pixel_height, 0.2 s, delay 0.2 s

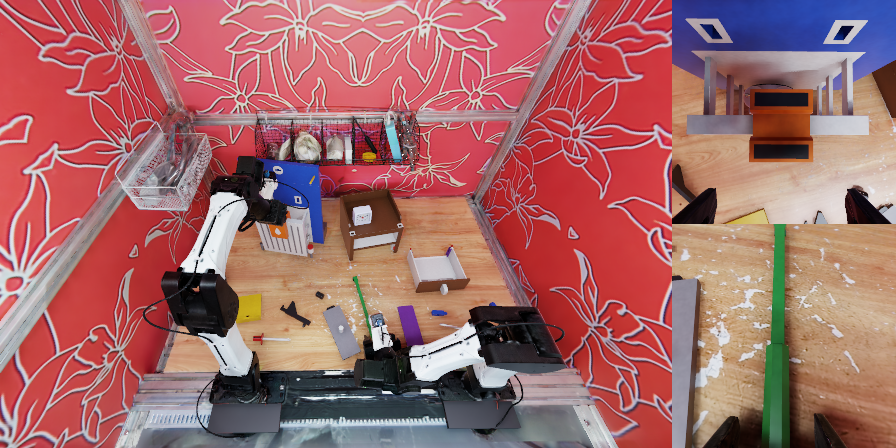R 107 843 285, -18 63 76, 97 -1 24, 46. L -204 603 559, 9 88 46, 98 -1 -19, 78. Camera 862, -1 75 66, 100 1 0

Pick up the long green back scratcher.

R373337013498499500499 L271217259500500500501
